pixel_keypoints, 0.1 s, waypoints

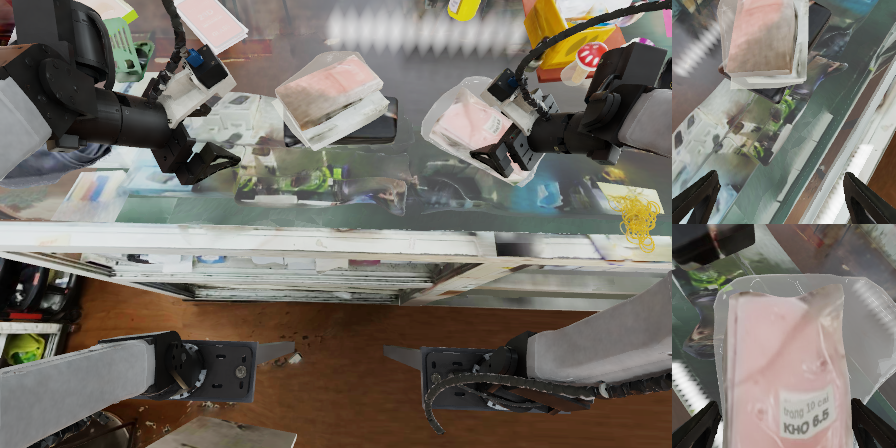R 273 -157 593, -41 -22 88, 62 -78 9, 93. L -170 -127 487, 52 -9 85, 52 82 -23, 92. Camera 565, -1 -31 -95

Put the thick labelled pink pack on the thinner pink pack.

R723366508636407504673333510 L297347502401415502365322503
